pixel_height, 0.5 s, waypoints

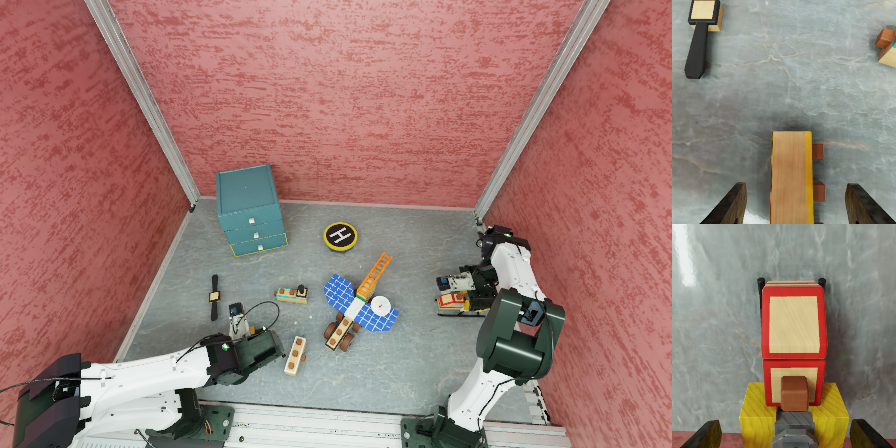R 390 798 390, 0 100 0, 0 0 100, 78. L -234 825 279, -16 77 62, 97 0 25, 61. Camera 896, 1 77 64, 100 -1 0

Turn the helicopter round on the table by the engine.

R467298077501500499501 L247338071500500500501
